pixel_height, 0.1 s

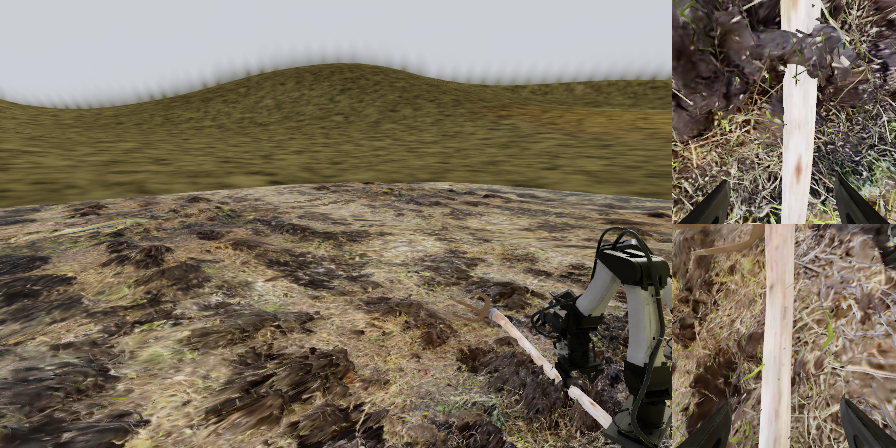R 861 771 1497, -45 67 59, 85 53 5, 74. L 772 744 1098, 22 97 13, 97 -23 5, 72. Camera 876, 0 20 98, 100 0 0

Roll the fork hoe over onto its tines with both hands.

R537331103501503504499 L581385123499501496499
